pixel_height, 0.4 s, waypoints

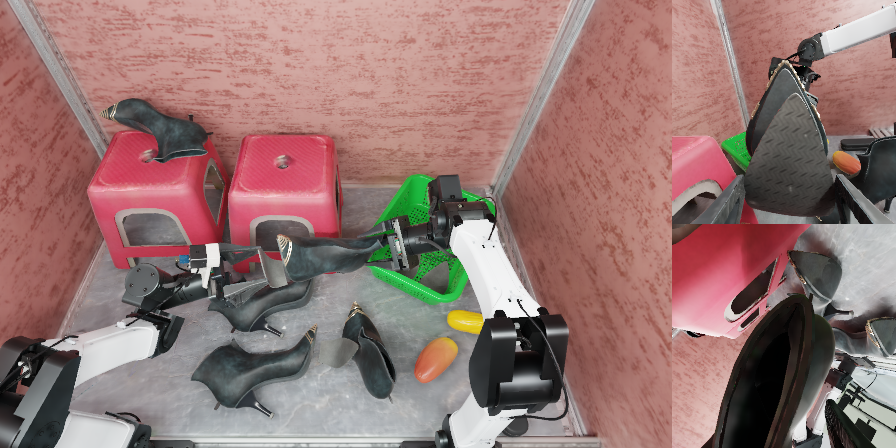R 70 648 460, -85 51 14, 23 59 -77, 53. L -139 618 399, 96 -16 24, 26 14 -96, 65. Camera 891, 1 78 63, 100 -1 0

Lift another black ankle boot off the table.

R368247252503499501459 L259266273500500500495
